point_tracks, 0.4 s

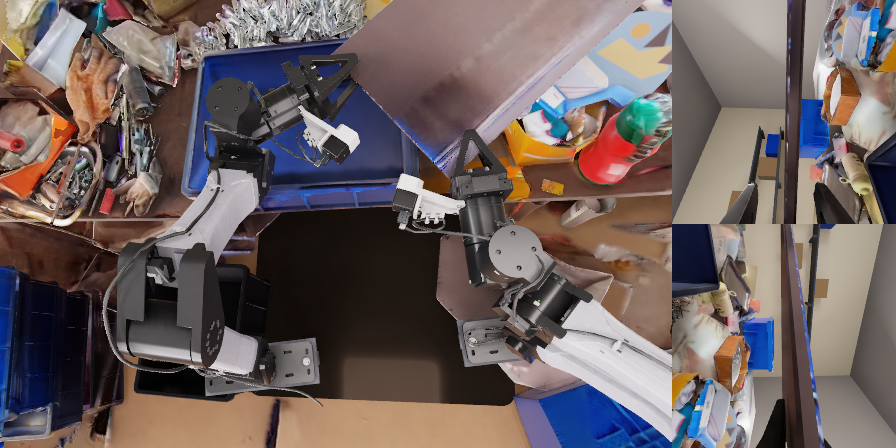R 182 -113 621, -8 -97 23, -14 -22 -97, 7. L 23 -222 666, 88 -47 -2, 15 24 96, 40. Camera 873, -11 -26 -96
0: (484.2, 226.7, 0.593)
1: (468.8, 144.7, 0.634)
2: (471.8, 136.7, 0.608)
10: (279.5, 110.7, 0.669)
11: (354.4, 82.4, 0.695)
12: (349.5, 59.2, 0.637)

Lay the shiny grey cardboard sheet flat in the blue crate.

0: (484.2, 226.6, 0.592)
1: (469.2, 143.5, 0.630)
2: (471.4, 137.6, 0.611)
10: (285.5, 105.5, 0.670)
11: (357.6, 69.0, 0.679)
12: (356.2, 61.0, 0.660)
